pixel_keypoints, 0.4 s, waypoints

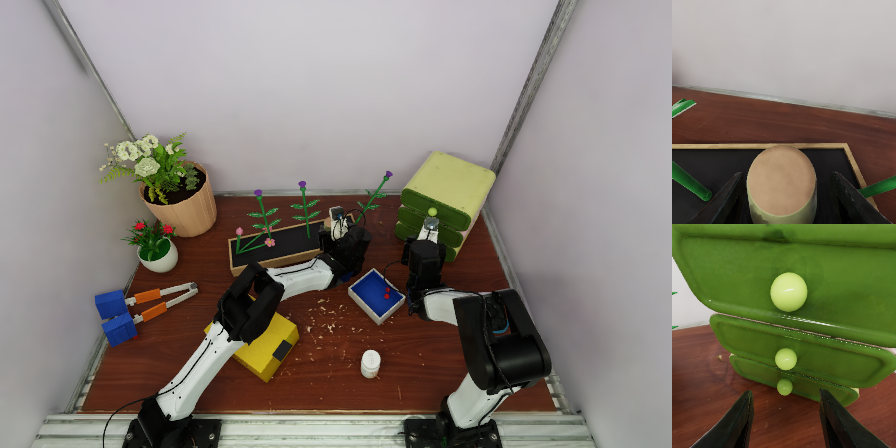R 245 44 927, 29 -49 82, 96 20 -21, 50. L -7 8 1033, -25 -56 79, 97 -20 16, 65. Camera 877, -2 -64 -77

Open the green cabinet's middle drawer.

R586563500577521499600528501 L511557463515513468484522466
